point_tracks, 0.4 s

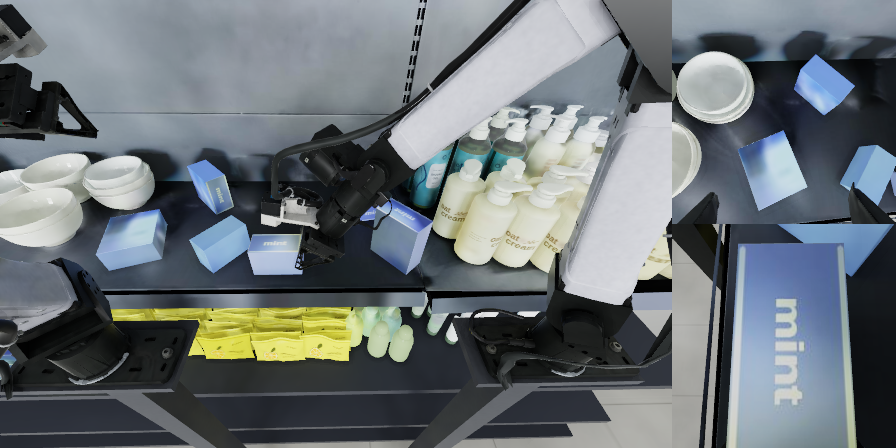R -63 57 500, -58 62 53, -2 -66 75, 39. L -383 -129 380, 8 13 99, 100 -1 -8, 75. Camera 404, 1 -75 -66
0: (340.5, 213.4, 0.437)
1: (300.4, 267.8, 0.478)
2: (302.7, 243.5, 0.523)
10: (-74.9, 73.3, 0.262)
11: (91.9, 129.9, 0.376)
12: (29.2, 132.4, 0.384)

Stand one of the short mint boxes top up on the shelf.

0: (340.5, 213.4, 0.437)
1: (299.6, 275.2, 0.466)
2: (303.3, 237.6, 0.535)
10: (-75.3, 73.2, 0.261)
11: (91.7, 129.9, 0.376)
12: (29.0, 132.4, 0.384)
